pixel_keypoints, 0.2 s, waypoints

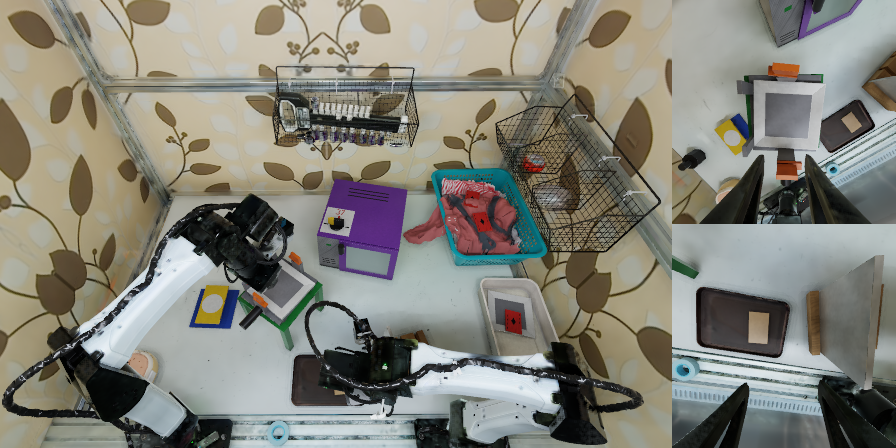R 69 328 731, -2 42 91, 98 -15 9, 67. L -153 116 764, 15 43 89, 81 47 -36, 40. Camera 907, -1 -63 -78

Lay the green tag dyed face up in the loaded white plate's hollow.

R540733500512742500555729500 L408549490442589488420566493
